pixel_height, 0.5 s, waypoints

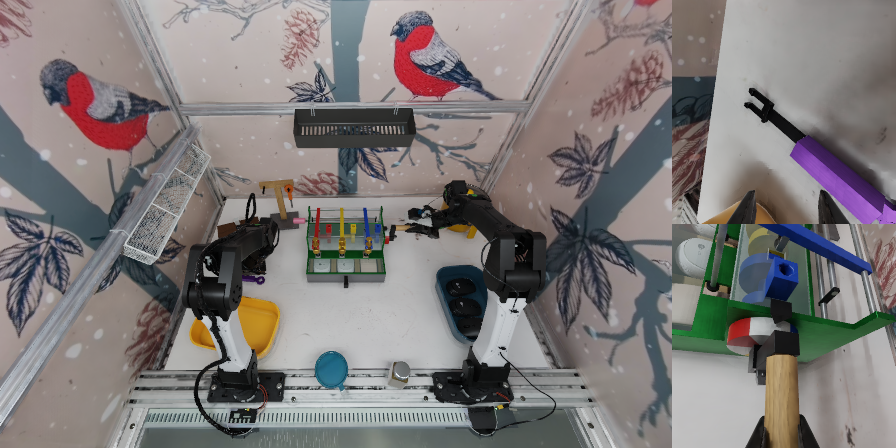R 242 710 599, -74 64 23, 0 -34 94, 17. L -332 789 475, -62 79 1, 75 59 30, 39. Camera 848, -1 75 66, 100 1 0

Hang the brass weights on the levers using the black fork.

R409228138500500500487 L242269070448584482501
